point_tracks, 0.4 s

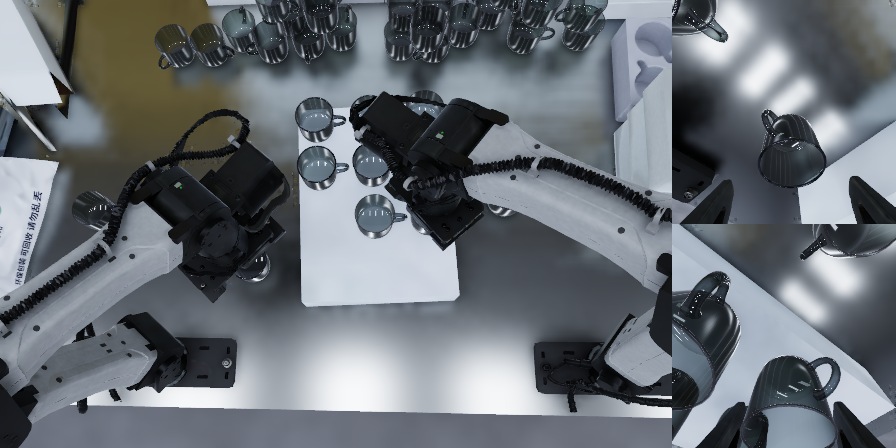R 125 -14 776, 6 25 97, 64 73 -23, 62. L -129 46 801, 7 25 97, 70 -70 13, 82. Camera 851, -7 -25 -96
0: (439.0, 185.8, 0.660)
1: (408.7, 191.7, 0.786)
2: (450.3, 236.4, 0.767)
10: (219.2, 238.1, 0.685)
11: (268.7, 231.8, 0.807)
12: (215.5, 284.0, 0.794)

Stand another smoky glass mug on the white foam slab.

0: (442.3, 180.4, 0.641)
1: (410.4, 187.1, 0.766)
2: (453.6, 233.3, 0.747)
10: (227.2, 243.0, 0.718)
11: (274.1, 236.0, 0.840)
12: (222.7, 286.7, 0.827)
